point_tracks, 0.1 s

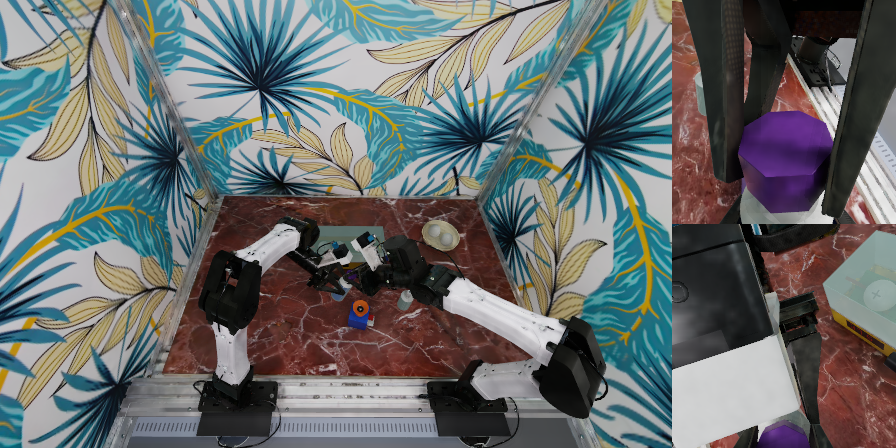R 40 138 758, -76 10 64, 59 -29 75, 30. L 21 174 787, 79 61 6, -33 51 -80, 40. Camera 889, 1 -62 -78
0: (390.0, 276.2, 0.681)
1: (345.4, 279.2, 0.739)
2: (355.6, 271.4, 0.776)
10: (309.5, 260.3, 0.779)
11: (340.1, 293.5, 0.763)
12: (346.6, 278.9, 0.811)

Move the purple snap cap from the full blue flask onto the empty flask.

0: (393.7, 271.8, 0.669)
1: (349.1, 274.1, 0.731)
2: (357.7, 267.6, 0.762)
10: (307.7, 262.0, 0.787)
11: (338.5, 293.7, 0.775)
12: (343.8, 281.8, 0.815)
